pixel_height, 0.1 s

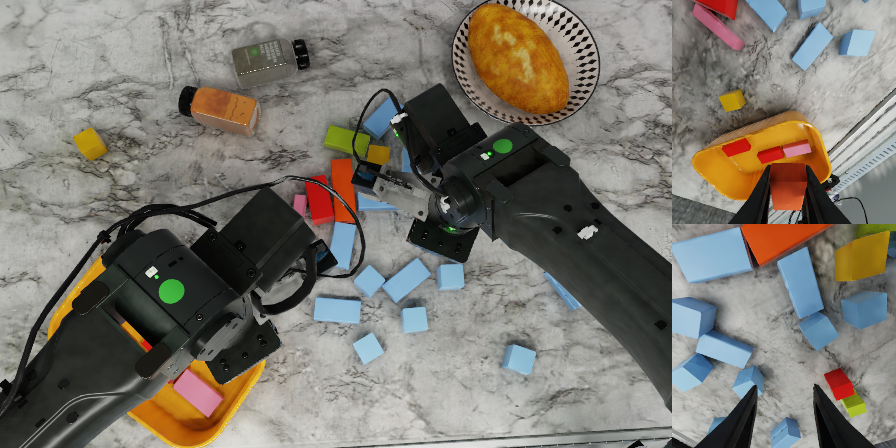R 126 672 176, 0 100 10, 38 -9 92, 47. L -102 597 48, 0 100 1, 55 1 -84, 28. Camera 749, 0 97 25, 100 0 0

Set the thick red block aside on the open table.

R413218076497483492501 L217319153507522499472
